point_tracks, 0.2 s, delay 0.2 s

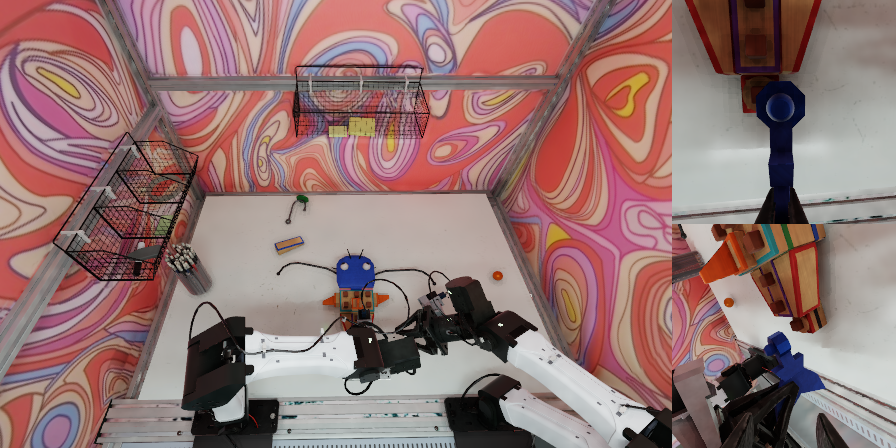R 162 268 756, -80 32 50, 53 76 37, 39. L 72 335 760, 8 39 92, 100 -5 -7, 8. Camera 891, 0 -63 -78
0: (452.9, 327.7, 0.696)
1: (397.8, 327.5, 0.745)
2: (409.0, 342.9, 0.767)
10: (366.1, 363.3, 0.650)
11: (371.4, 362.2, 0.759)
12: (359.9, 362.4, 0.761)

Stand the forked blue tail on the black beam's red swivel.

0: (452.9, 326.7, 0.696)
1: (397.8, 326.0, 0.746)
2: (409.0, 341.4, 0.768)
10: (364.2, 363.9, 0.656)
11: (364.6, 361.7, 0.767)
12: (356.4, 361.7, 0.767)
